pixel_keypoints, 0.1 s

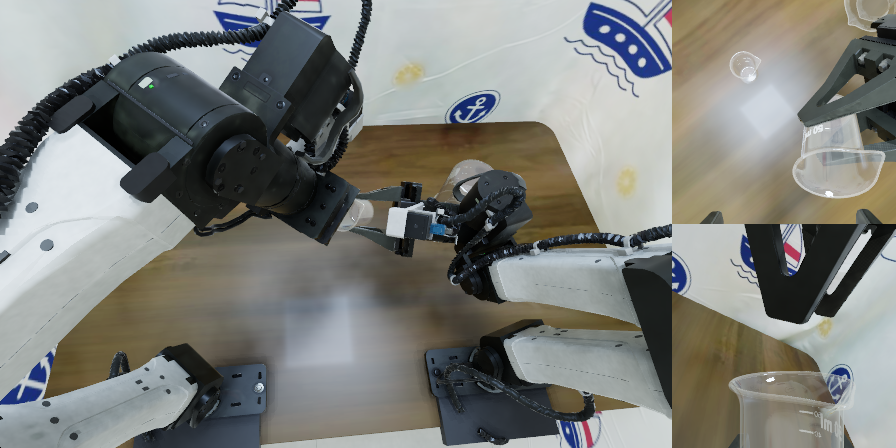R 22 -17 484, -99 -11 0, 11 -99 -12, 40. L -25 -29 420, 24 9 97, 83 51 -25, 67. Camera 607, 5 -44 -90

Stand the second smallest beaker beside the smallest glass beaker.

R598496501515492496516472506 L441452492524496472470432489
